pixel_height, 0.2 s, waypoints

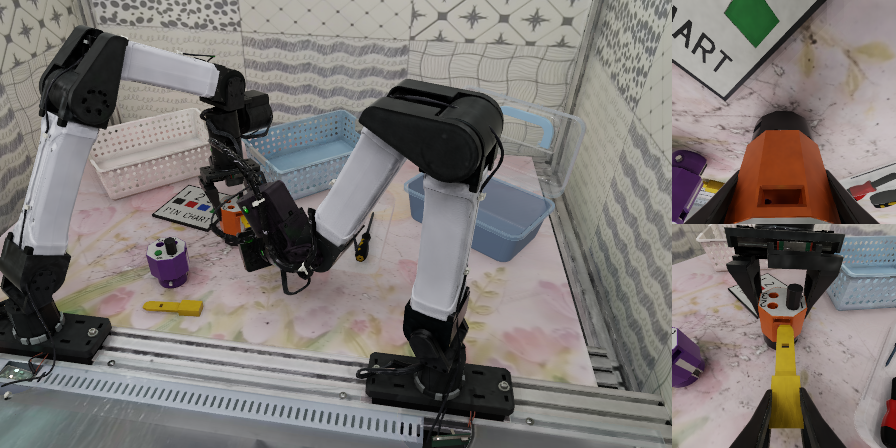R -133 556 722, -38 48 79, 90 -1 44, 23. L -194 574 838, 7 97 -21, 90 3 44, 64. Camera 638, 0 59 81, 100 0 0

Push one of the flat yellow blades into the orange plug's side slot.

R258238082499500502488 L237209061503500499485
